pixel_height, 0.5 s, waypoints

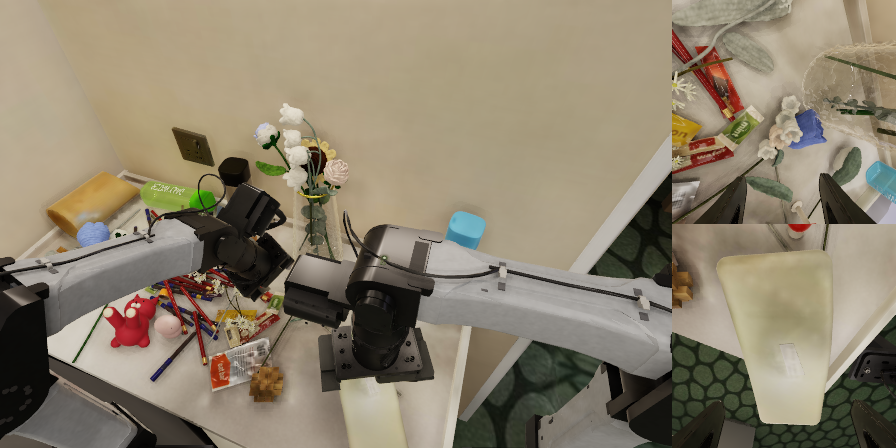R 49 524 204, 1 100 0, 99 -1 10, 90. L -115 599 426, 26 89 37, 70 -43 57, 54. Camera 704, 0 73 68, 100 0 0

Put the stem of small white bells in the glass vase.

R367381146500496500501 L288277095497496519501
